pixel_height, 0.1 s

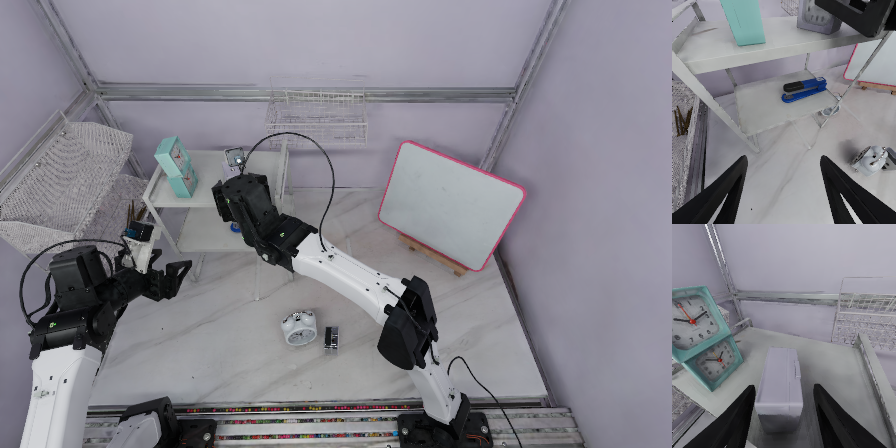R -209 510 542, -42 17 89, 91 6 41, 59. L -337 600 398, 31 47 82, 93 0 -36, 75. Camera 879, 1 77 64, 100 -1 0

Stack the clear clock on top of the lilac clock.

R235179389503499504501 L171260279500500500501
